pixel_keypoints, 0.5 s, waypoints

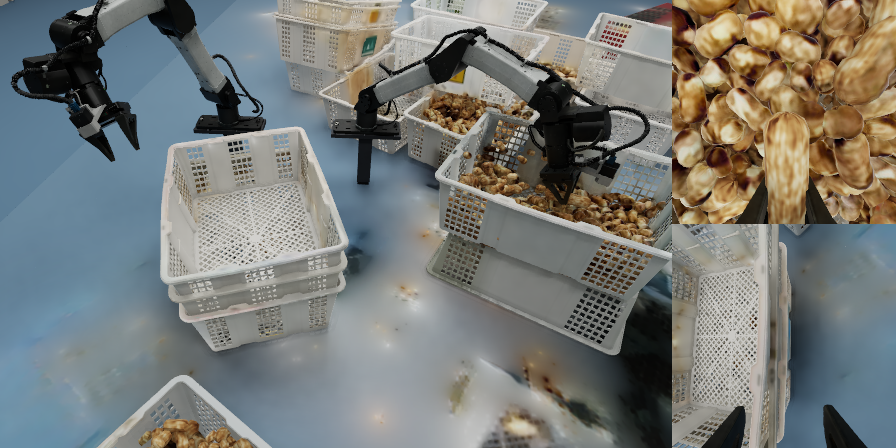R -458 -158 957, 40 89 23, -91 40 4, 55. L 545 -64 1058, 32 85 41, -64 51 -57, 23. Camera 911, 0 -73 -68

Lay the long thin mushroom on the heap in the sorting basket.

R259311500303381500274400500 L723391497726465499732454495
